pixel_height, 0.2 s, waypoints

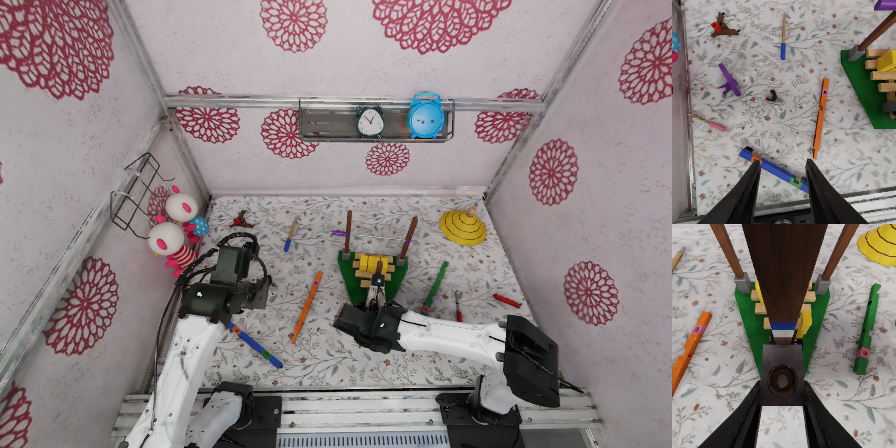R 119 800 333, 10 72 69, 99 -3 -12, 39. L -193 704 336, 5 87 50, 99 1 -13, 48. Camera 909, 1 79 62, 100 -2 0

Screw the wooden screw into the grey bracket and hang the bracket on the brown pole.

R374307108500500500461 L255290205500500500501
